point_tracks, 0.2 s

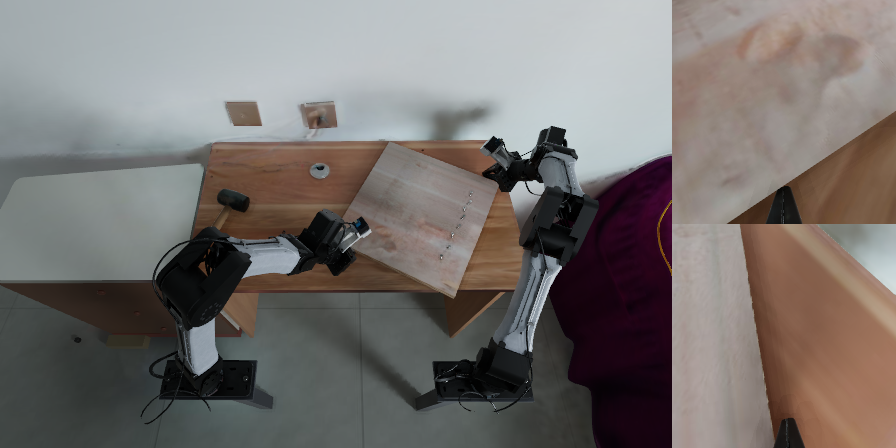R 443 -147 1087, -47 -3 88, 63 -71 31, 0. L 41 78 980, 57 9 82, 51 74 -44, 0. Camera 905, -2 -49 -87
0: (524.0, 170.2, 0.981)
1: (484.9, 176.4, 1.084)
2: (488.4, 171.9, 1.090)
10: (324.4, 251.9, 0.882)
11: (353.3, 256.2, 0.976)
12: (349.3, 250.4, 0.985)

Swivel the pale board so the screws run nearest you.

0: (524.7, 181.2, 0.979)
1: (485.0, 190.2, 1.079)
2: (487.9, 185.6, 1.087)
10: (322.5, 243.9, 0.901)
11: (351.0, 248.0, 0.995)
12: (347.1, 242.2, 1.004)
